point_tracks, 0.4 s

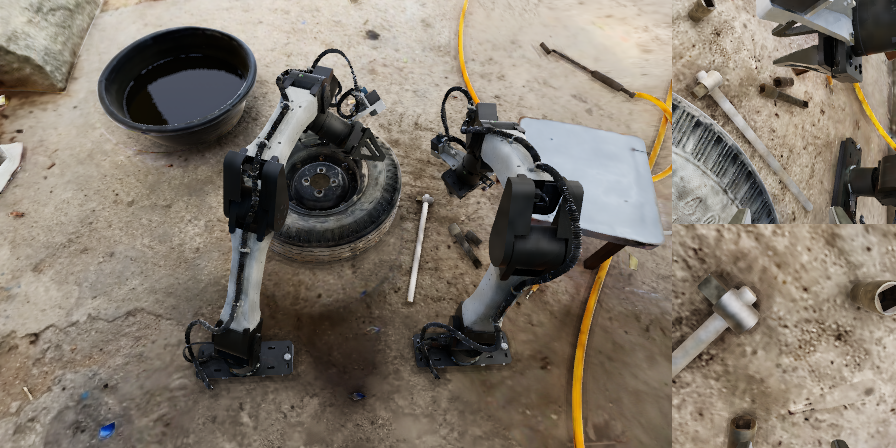R 291 -85 945, 0 30 95, 82 -55 17, 34. L 89 -149 866, 83 44 33, 28 17 -94, 36. Camera 879, -1 -50 -86
0: (473.7, 166.8, 0.830)
1: (448.4, 194.6, 0.940)
2: (465.7, 182.6, 0.949)
10: (330.9, 127.8, 0.826)
11: (381.5, 156.5, 0.839)
12: (371.8, 156.3, 0.892)

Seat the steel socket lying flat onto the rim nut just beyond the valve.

0: (473.0, 187.6, 0.850)
1: (464.8, 232.1, 0.924)
2: (477.3, 217.8, 0.945)
10: (330.9, 127.8, 0.826)
11: (381.6, 156.5, 0.839)
12: (371.8, 156.3, 0.892)
